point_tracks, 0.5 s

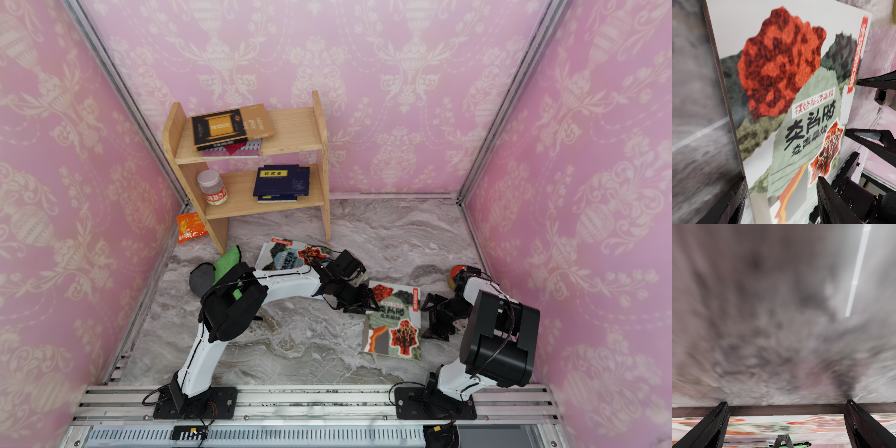R 269 297 882, -40 54 74, -18 75 -64, 78. L 103 262 892, 68 59 44, 70 -34 -63, 52. Camera 885, 0 -64 -77
0: (452.8, 309.7, 0.793)
1: (424.8, 307.2, 0.913)
2: (425.4, 338.5, 0.851)
10: (343.4, 290.5, 0.839)
11: (378.9, 307.7, 0.870)
12: (360.7, 311.3, 0.915)

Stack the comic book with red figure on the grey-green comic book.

0: (450.8, 312.1, 0.799)
1: (423.5, 309.9, 0.919)
2: (424.3, 341.1, 0.856)
10: (350.7, 292.3, 0.825)
11: (388.1, 310.2, 0.846)
12: (370.3, 313.1, 0.897)
